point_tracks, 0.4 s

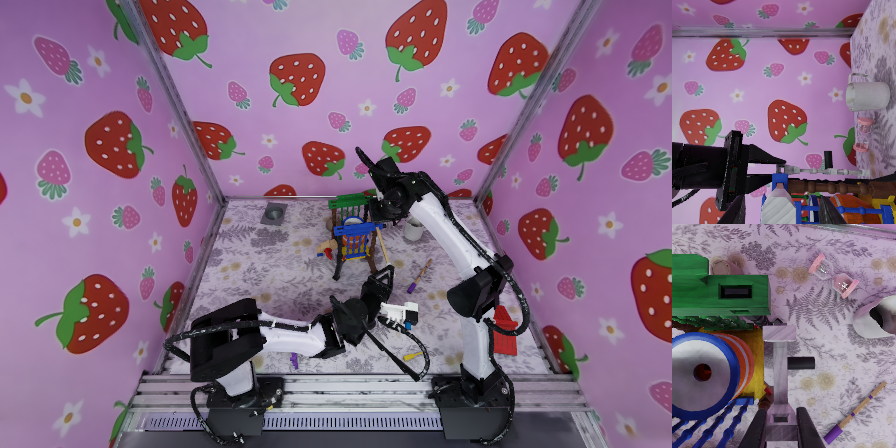R 137 -27 830, -8 19 98, 99 -13 10, 18. L 139 133 721, 57 -66 49, 1 61 80, 44. Camera 882, -1 -64 -77
0: (391.9, 205.1, 0.712)
1: (375.0, 215.9, 0.828)
2: (387.0, 214.3, 0.832)
10: (365.2, 311.0, 0.662)
11: (386.9, 279.4, 0.746)
12: (390.4, 268.4, 0.696)

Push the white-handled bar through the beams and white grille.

0: (391.9, 205.1, 0.712)
1: (377.8, 215.5, 0.829)
2: (384.2, 214.7, 0.831)
10: (367.5, 309.6, 0.658)
11: (389.5, 278.1, 0.742)
12: (393.2, 266.9, 0.690)
